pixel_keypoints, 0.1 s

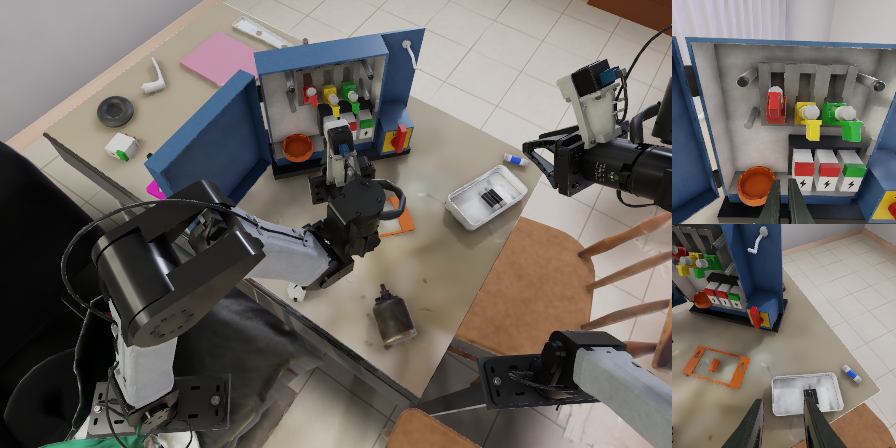R 286 -112 565, -41 -37 84, 87 -42 25, 30. L -11 -132 663, -25 -86 45, 97 -23 10, 7. Camera 693, 2 -47 -88

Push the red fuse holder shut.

R787413500687393499715371501 L505474519494383518481387517
